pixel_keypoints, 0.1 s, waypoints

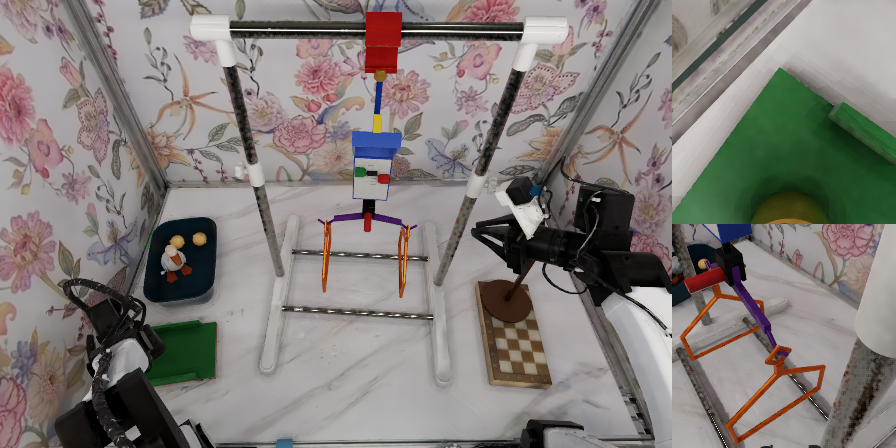R 256 12 714, -71 -20 67, 63 -59 50, 16. L -423 277 867, -35 29 89, 70 -55 45, 38. Camera 887, 0 -64 -77

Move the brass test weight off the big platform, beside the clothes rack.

R717535500641518501648503497 L294684478305681471296691490
